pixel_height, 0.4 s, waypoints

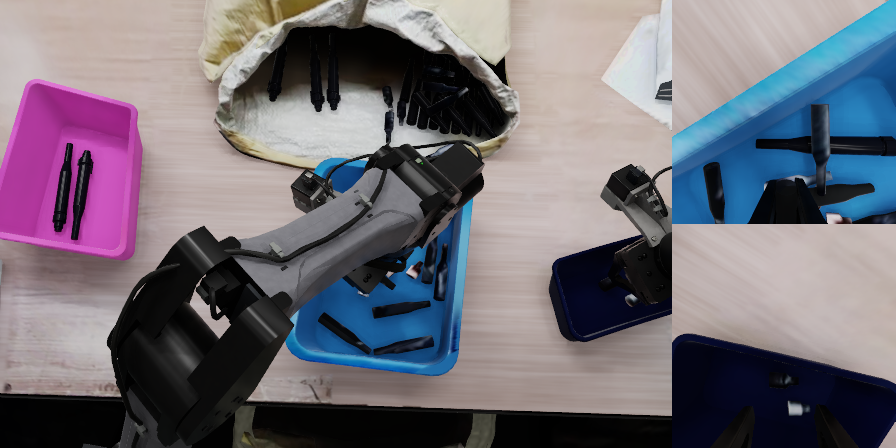R 366 744 241, -13 97 19, 88 2 48, 44. L 24 754 256, -24 96 12, 62 5 78, 14. Camera 812, 0 93 37, 100 0 0

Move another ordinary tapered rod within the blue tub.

R638262086503500499501 L352300058503497496486
